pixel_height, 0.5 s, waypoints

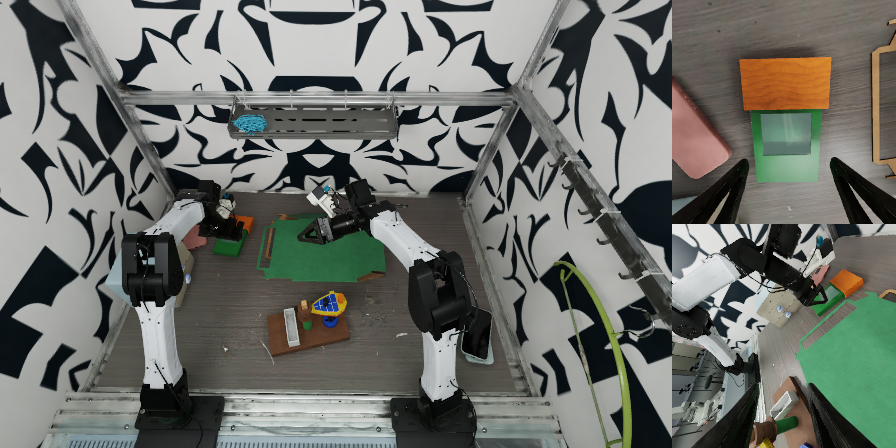R -75 688 501, -92 40 -6, 27 71 65, 49. L -355 858 627, 4 96 28, 99 0 -16, 89. Camera 914, 1 78 62, 100 -1 0

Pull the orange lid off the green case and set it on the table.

R306236226500501500499 L231237034504495515501
